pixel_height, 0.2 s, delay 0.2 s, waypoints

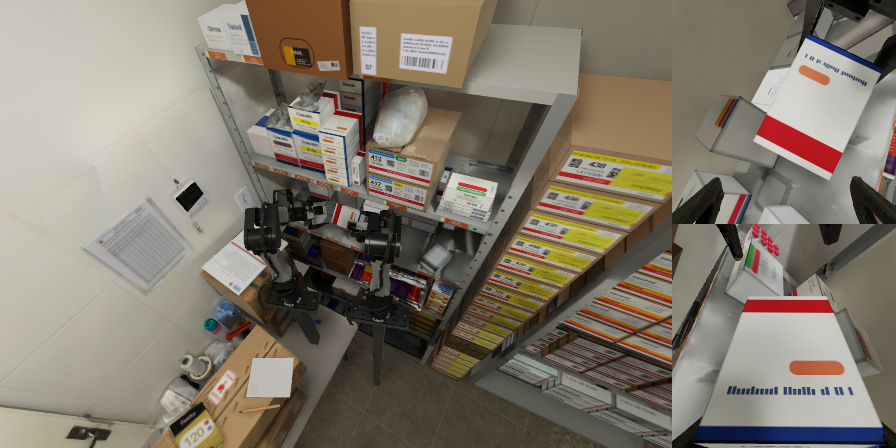R -7 964 756, -58 34 74, 35 -71 61, 86. L -145 927 794, 84 40 36, 7 59 -80, 92. Camera 1078, -8 78 61, 99 11 0

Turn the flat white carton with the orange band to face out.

R355220132500532519496 L326211159460489473501
